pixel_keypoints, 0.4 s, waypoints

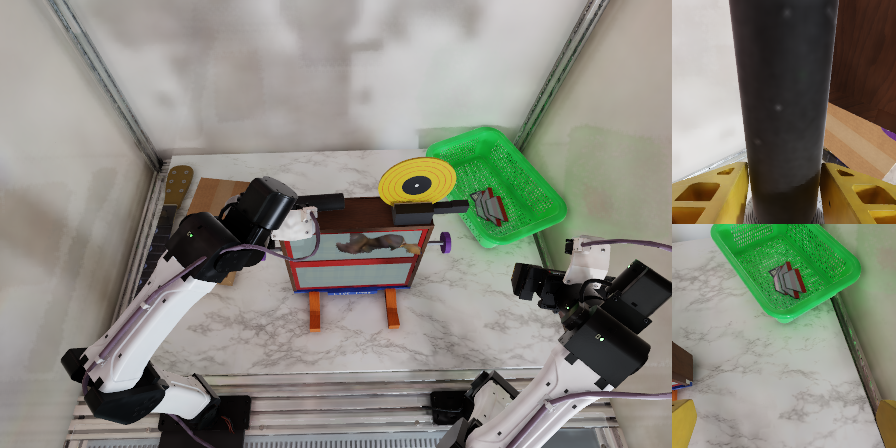R 387 90 694, 13 -30 94, 99 14 -10, 92. L -136 -27 731, -4 -32 95, 3 95 32, 33. Camera 986, -1 -52 -85

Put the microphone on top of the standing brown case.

R747626500681568500750584500 L446507490454475482454445479
